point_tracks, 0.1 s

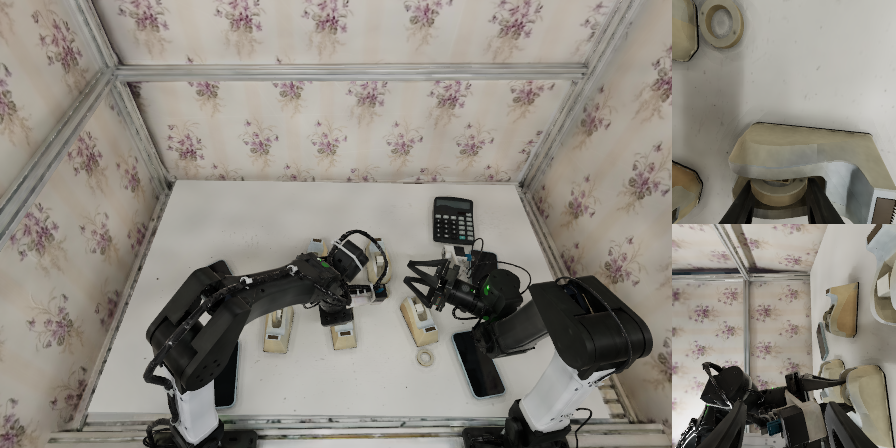R 165 108 841, -88 -37 30, -1 65 76, 57. L 12 201 893, 19 45 87, 14 87 -48, 37. Camera 870, 1 -64 -77
0: (465.3, 296.6, 0.805)
1: (414.4, 263.2, 0.812)
2: (408.8, 282.7, 0.870)
10: (330.8, 295.6, 0.788)
11: (342.9, 322.7, 0.879)
12: (339.4, 298.9, 0.906)

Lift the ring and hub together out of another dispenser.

0: (459.6, 299.6, 0.801)
1: (406.7, 269.9, 0.802)
2: (401.6, 289.4, 0.861)
10: (330.1, 293.2, 0.778)
11: (343.2, 318.4, 0.872)
12: (339.9, 297.2, 0.895)
